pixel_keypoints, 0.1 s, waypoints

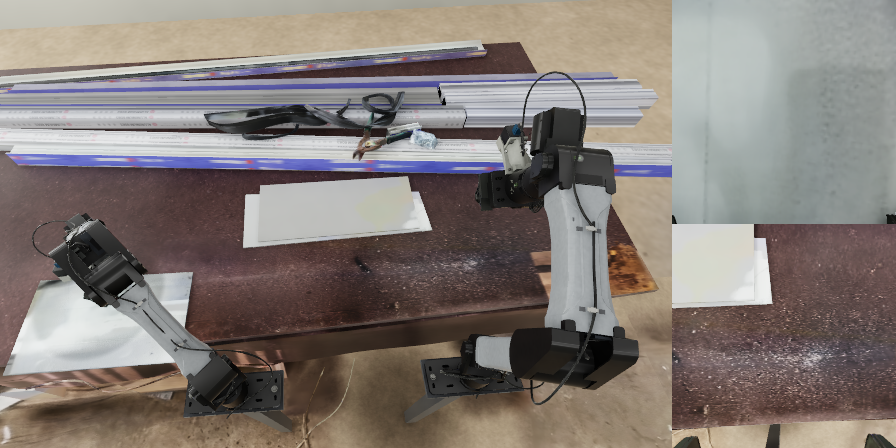R 321 -57 743, -2 6 100, 100 -6 2, 76. L -617 176 1020, -32 67 66, -13 -73 68, 92. Camera 970, -1 -53 -84

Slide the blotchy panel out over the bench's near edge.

R692442500635459501686455500 L269560491280575493266628491
